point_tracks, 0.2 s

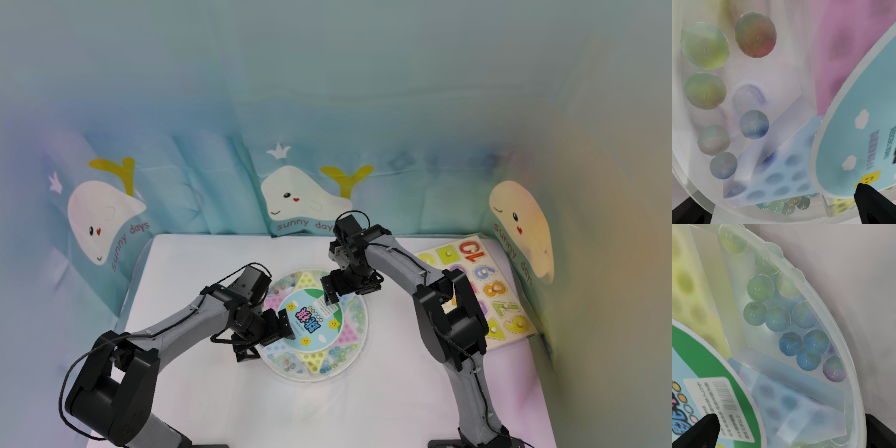R 21 180 1035, -27 60 75, 88 -17 45, 92. L -146 282 966, 36 57 74, 88 -47 -6, 92. Camera 984, -2 -57 -82
0: (359.0, 270.7, 0.945)
1: (324.4, 301.0, 1.010)
2: (363.0, 290.2, 1.060)
10: (247.7, 324.0, 0.877)
11: (294.7, 333.1, 0.963)
12: (253.3, 354.8, 0.969)

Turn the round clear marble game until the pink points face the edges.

0: (357.6, 278.6, 0.918)
1: (316.6, 304.8, 0.978)
2: (356.0, 297.5, 1.034)
10: (250.2, 308.8, 0.884)
11: (299.8, 318.6, 0.962)
12: (259.4, 336.5, 0.984)
